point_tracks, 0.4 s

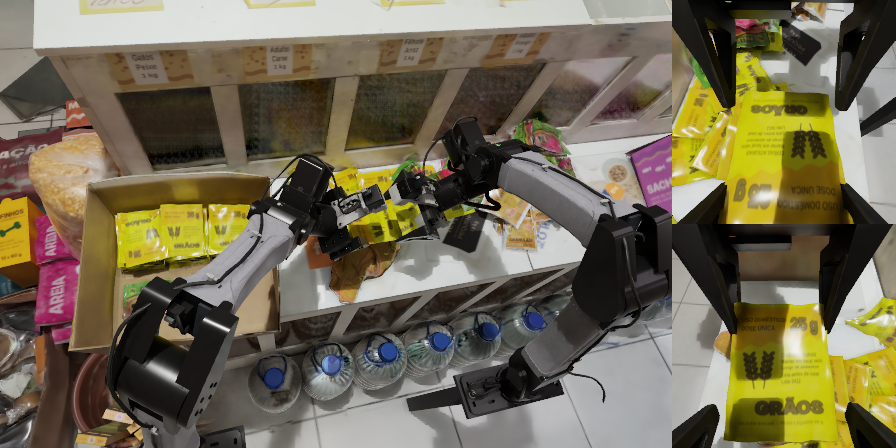R 115 -13 796, -81 40 44, -25 -90 35, 91. L 41 5 783, 64 10 76, 28 89 -36, 75. Camera 815, 11 -45 -89
0: (450.7, 191.3, 0.743)
1: (403.1, 243.3, 0.776)
2: (385.9, 193.1, 0.815)
10: (315.1, 219.7, 0.692)
11: (364.6, 248.9, 0.766)
12: (349.9, 205.3, 0.800)

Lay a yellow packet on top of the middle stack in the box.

0: (485.0, 181.5, 0.727)
1: (418.7, 214.4, 0.766)
2: (425.1, 168.2, 0.818)
10: (292.6, 239.6, 0.577)
11: (333.9, 243.1, 0.690)
12: (296.4, 206.5, 0.694)
